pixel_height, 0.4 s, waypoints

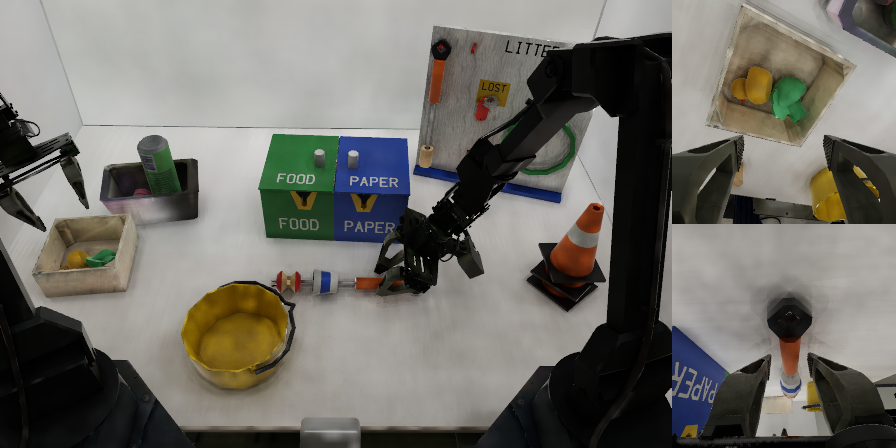R 74 675 556, -53 85 -1, -2 -2 -100, 41. L -439 562 602, 29 95 -13, 83 -18 52, 65. Camera 697, 0 70 72, 100 0 0

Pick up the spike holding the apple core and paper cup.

R378283017501497500501 L063213136500500500501
